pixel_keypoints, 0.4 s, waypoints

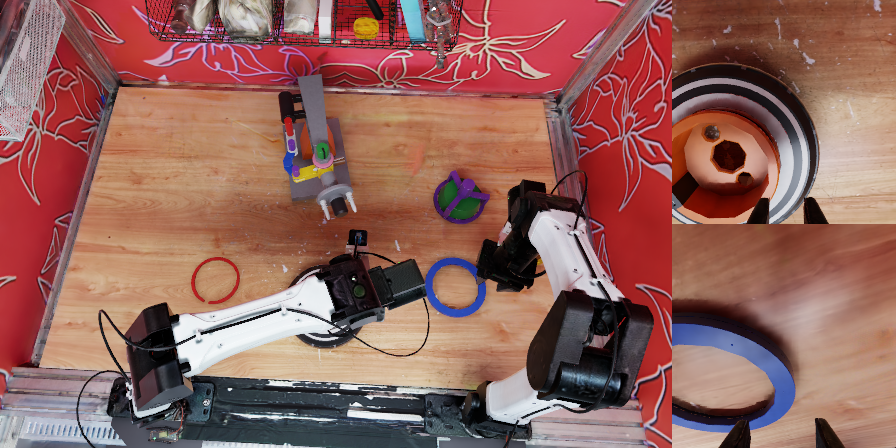R 310 119 850, -8 56 82, 91 38 -17, 37. L 31 135 773, 2 13 99, 100 7 -3, 17. Camera 890, -1 -38 -93

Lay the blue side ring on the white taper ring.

R678546500638584497665601496 L519614500526611500508608500
